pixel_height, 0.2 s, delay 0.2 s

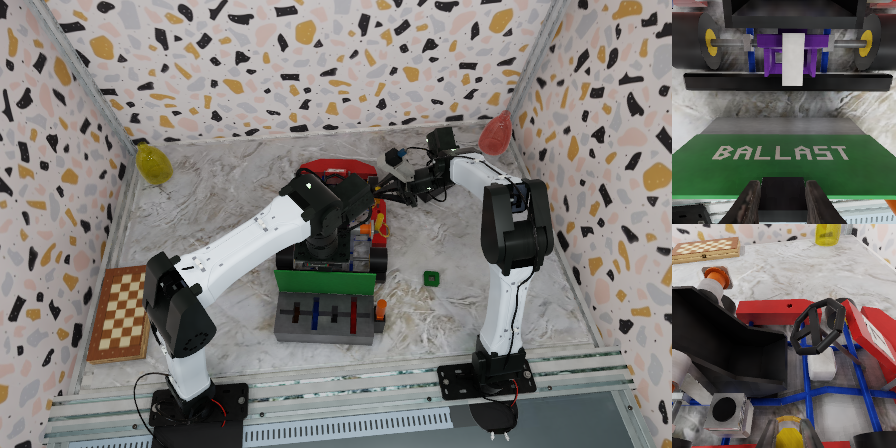R 89 786 595, -91 41 2, 3 3 100, 14. L -35 732 377, 1 99 11, 100 0 -5, 28. Camera 910, -1 84 54, 100 2 0

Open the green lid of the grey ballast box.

R378192124500500500497 L327259170502501502497
